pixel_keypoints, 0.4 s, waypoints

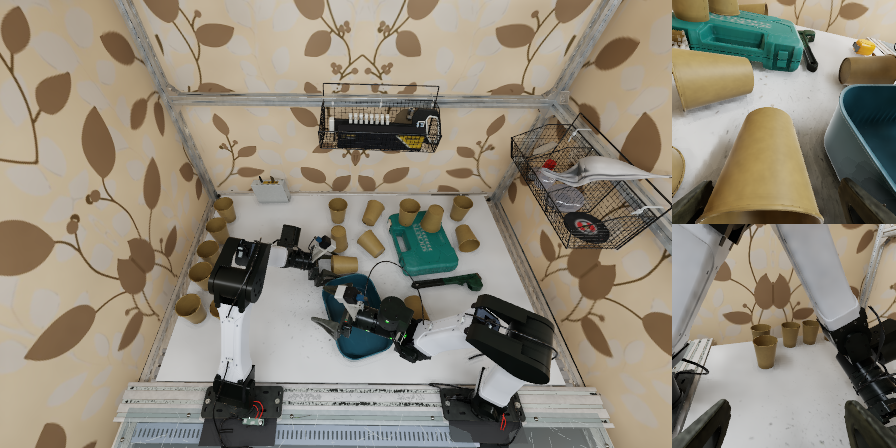R -36 203 746, -95 -25 20, 32 -74 59, 82. L 0 141 973, 93 21 30, 9 65 -75, 94. Camera 883, 0 -63 -78

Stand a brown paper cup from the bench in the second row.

R530638499478639522497589532 L468556512504578532501551502
